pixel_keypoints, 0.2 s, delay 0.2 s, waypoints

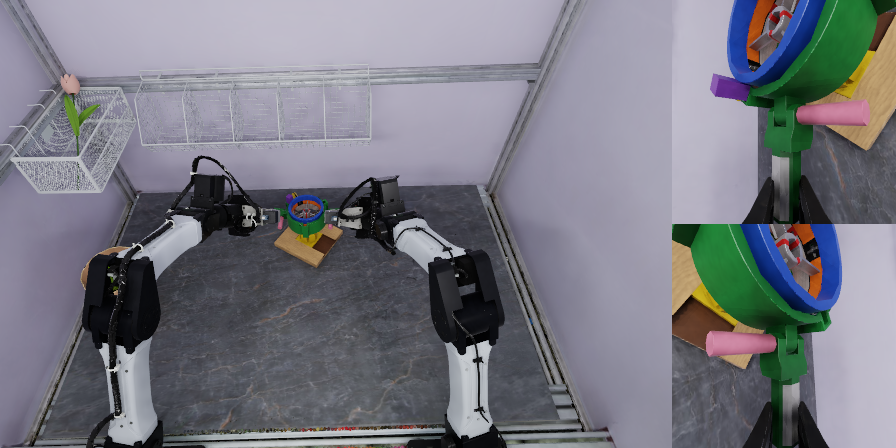R 37 -25 1007, -49 -10 87, 3 -99 -10, 18. L -196 -27 1012, 53 -8 84, -1 100 10, 18. Camera 888, -1 -63 -78

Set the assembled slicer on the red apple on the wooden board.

R540498513514497510514486512 L393493512428494510428483512
